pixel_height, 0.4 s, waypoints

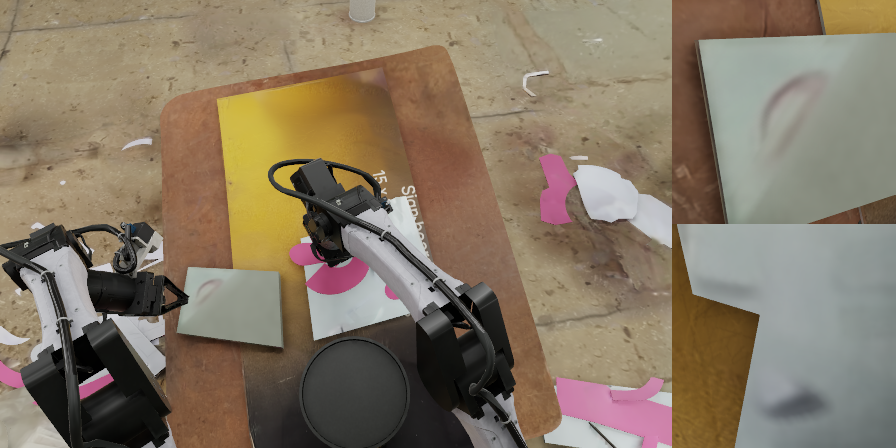R -14 797 501, -8 91 42, 49 40 -78, 4. L -281 782 373, 55 79 27, 84 -50 -21, 53. Camera 1038, 0 83 56, 100 0 0

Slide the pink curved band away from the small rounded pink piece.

R329241242500502500500 L170299257500500500501
